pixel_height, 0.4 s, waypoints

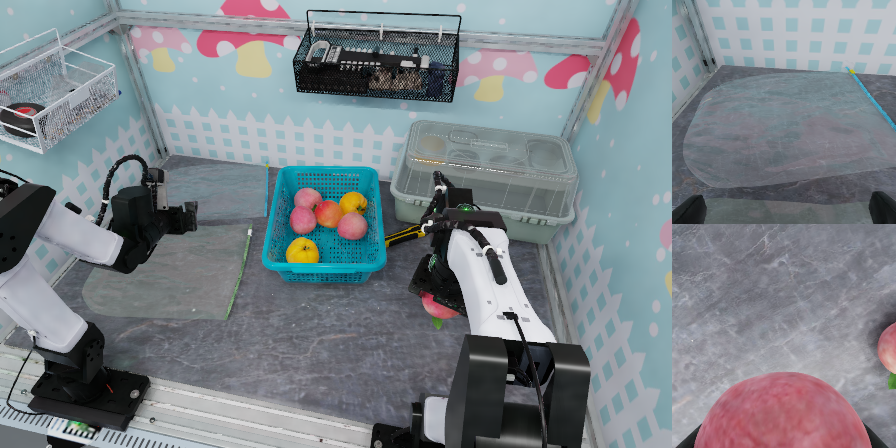R 194 602 436, 11 96 24, 87 3 -49, 70. L -378 625 724, 4 31 95, 100 1 -4, 94. Camera 744, 0 69 73, 100 0 0

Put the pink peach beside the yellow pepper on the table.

R455332087504503502497 L175205119
